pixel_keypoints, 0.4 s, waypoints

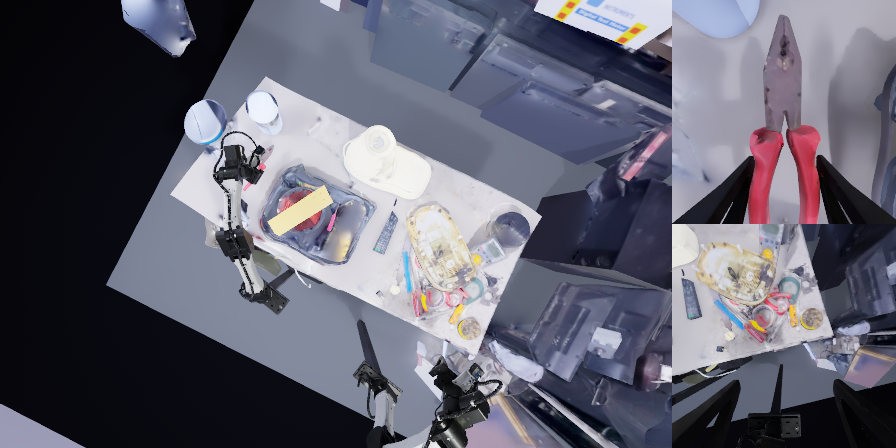R 389 481 1072, 32 -35 88, 77 63 -4, 94. L -340 -231 1357, 17 -24 96, 80 60 1, 63. Camera 1416, 0 -4 -100

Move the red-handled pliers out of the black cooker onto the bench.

R616759500 L410424533428426529420417531
